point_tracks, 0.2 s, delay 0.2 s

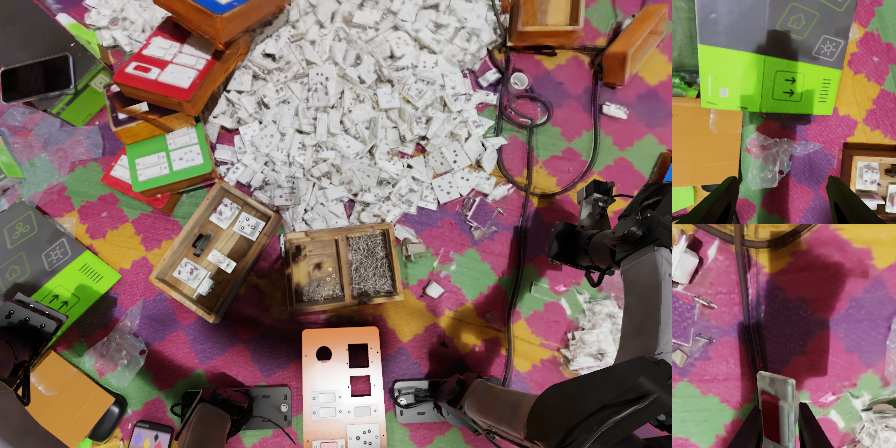R 410 43 689, 8 4 100, 96 27 -9, 25. L -440 158 545, -36 4 93, 47 -85 22, 65. Camera 769, 0 -25 -97
0: (599.1, 249.4, 0.570)
1: (546.5, 244.1, 0.691)
2: (571.5, 251.0, 0.687)
10: (-6.4, 356.1, 0.434)
11: (52.4, 306.3, 0.555)
12: (14.3, 360.1, 0.536)

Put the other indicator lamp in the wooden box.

0: (562.8, 250.1, 0.561)
1: (520.0, 250.0, 0.681)
2: (531.2, 251.8, 0.680)
10: (-6.6, 356.2, 0.434)
11: (52.2, 306.6, 0.555)
12: (14.3, 360.0, 0.536)
